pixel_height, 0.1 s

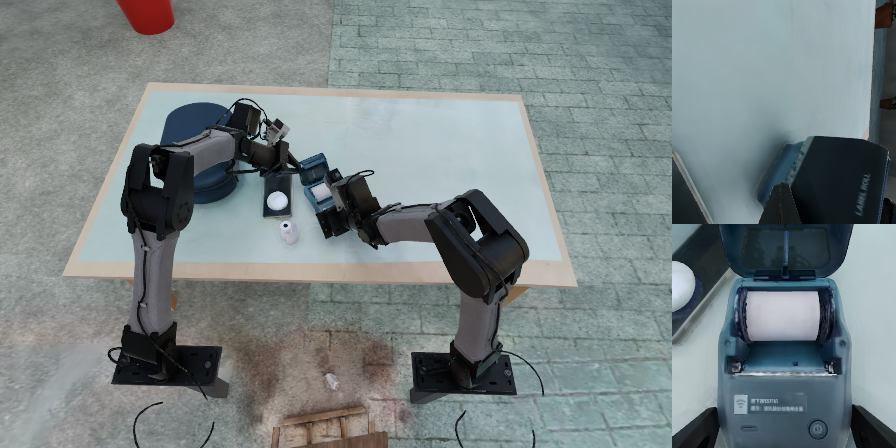R 19 809 511, -34 73 60, 87 0 50, 90. L -80 780 626, 79 60 14, 61 -78 -14, 0. Camera 843, 2 86 51, 100 -2 0

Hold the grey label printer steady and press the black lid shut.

R336212034500500500495 L301163089507498500501
